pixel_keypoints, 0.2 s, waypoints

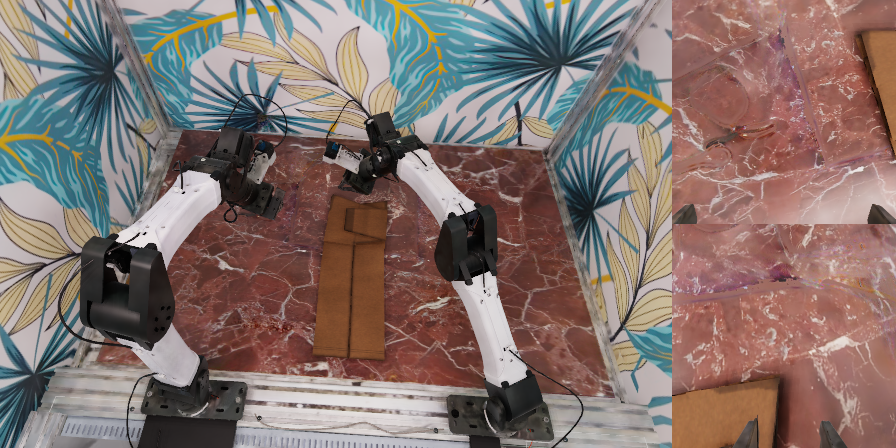R 24 -110 1028, -57 20 80, 30 -86 42, 34. L -171 -56 903, 18 11 98, 92 34 -21, 93. Camera 884, 2 -54 -84

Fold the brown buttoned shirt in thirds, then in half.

R537424520505461514511433519 L404448500448477499403451501
